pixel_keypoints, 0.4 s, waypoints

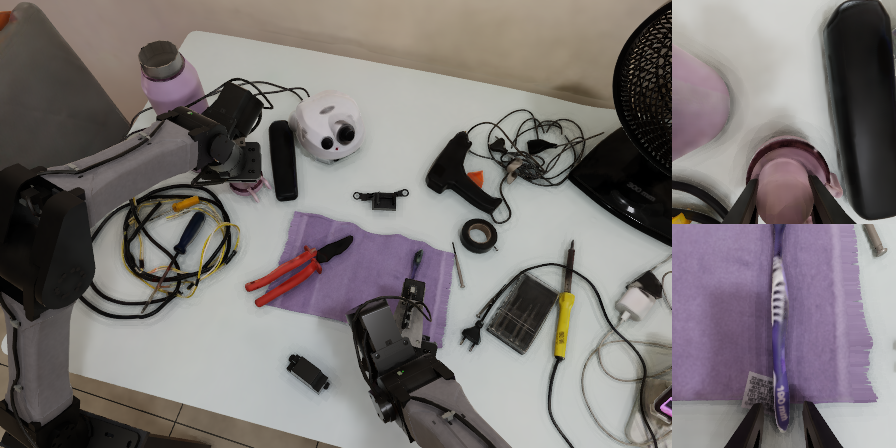R 108 192 743, 19 -2 98, 96 20 -18, 30. L -182 -104 871, 0 6 100, 100 -2 0, 37. Camera 772, 0 -46 -89

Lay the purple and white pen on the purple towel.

R561710500549668501581681499 L391401502411420502400420502
